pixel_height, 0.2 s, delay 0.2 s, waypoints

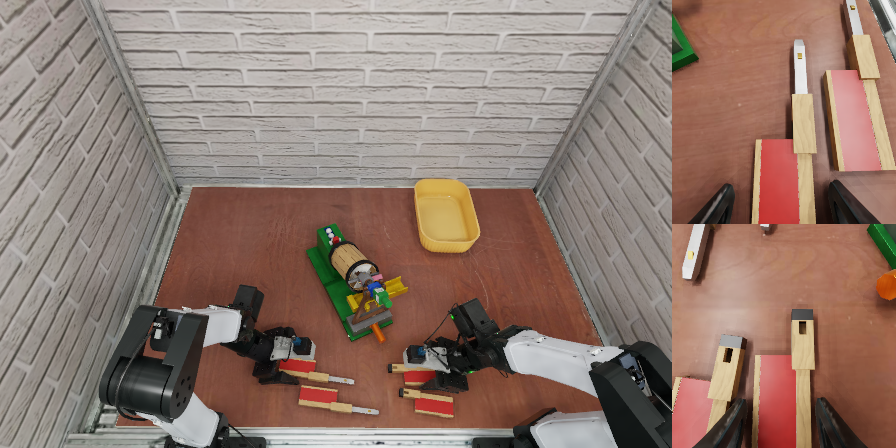R 199 883 292, -58 82 1, 1 0 100, 52. L -86 887 312, 67 74 -8, -13 1 -99, 65. Camera 901, 0 77 63, 100 0 0

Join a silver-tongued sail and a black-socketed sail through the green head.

R424374019499500500495 L296366014500501501494
